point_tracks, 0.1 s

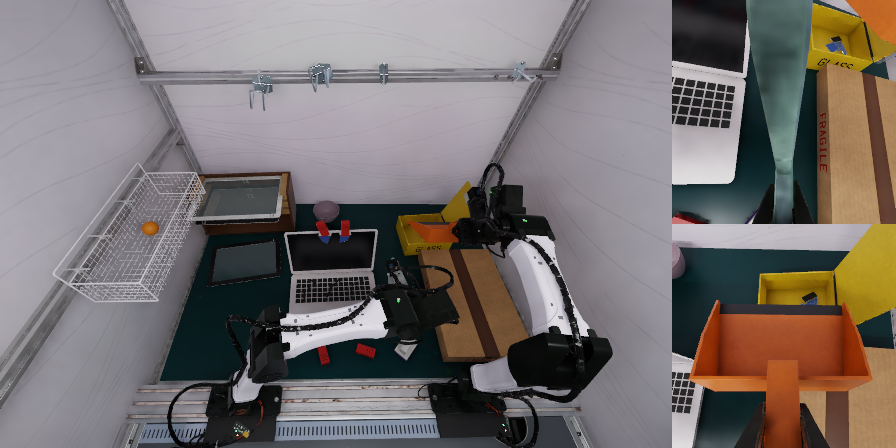R 360 22 795, -13 5 99, 99 0 13, 21. L 178 187 731, 17 -8 98, 95 -24 -19, 11. Camera 890, 0 -66 -75
0: (486.5, 230.4, 0.676)
1: (452.2, 231.5, 0.792)
2: (465.1, 231.4, 0.797)
10: (405.5, 310.9, 0.613)
11: (407.8, 292.1, 0.728)
12: (396.3, 294.3, 0.734)

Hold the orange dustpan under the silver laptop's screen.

0: (499.3, 235.1, 0.638)
1: (467.3, 228.7, 0.756)
2: (474.3, 228.6, 0.758)
10: (419.2, 309.6, 0.616)
11: (423.8, 294.7, 0.727)
12: (416.5, 296.8, 0.733)
